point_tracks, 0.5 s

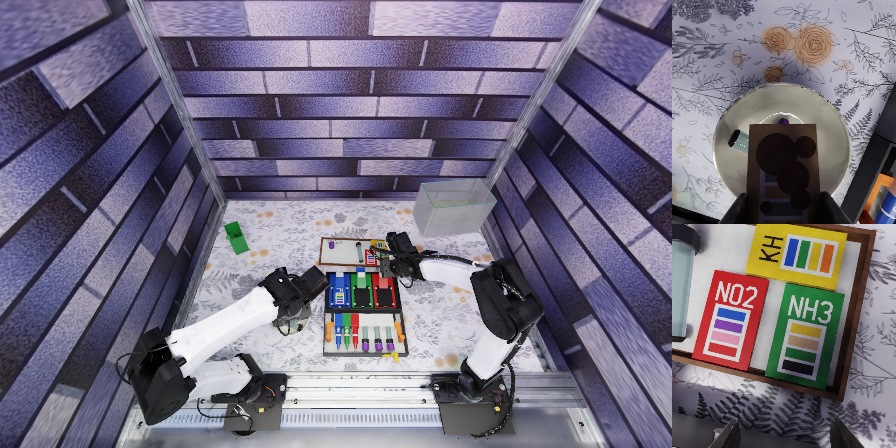R 190 154 973, -15 18 97, 98 -8 17, 52. L -130 256 784, -13 40 91, 95 -22 24, 43. Camera 886, 0 -65 -76
0: (401.9, 266.2, 0.856)
1: (379.3, 268.2, 0.967)
2: (398.3, 266.0, 0.979)
10: (290.2, 307.3, 0.676)
11: (301.6, 309.3, 0.792)
12: (280.3, 315.8, 0.777)

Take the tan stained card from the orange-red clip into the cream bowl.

0: (393.4, 261.9, 0.867)
1: (378.2, 258.7, 0.989)
2: (398.3, 259.8, 0.985)
10: (290.2, 307.3, 0.676)
11: (299.8, 309.9, 0.791)
12: (282.0, 315.3, 0.778)
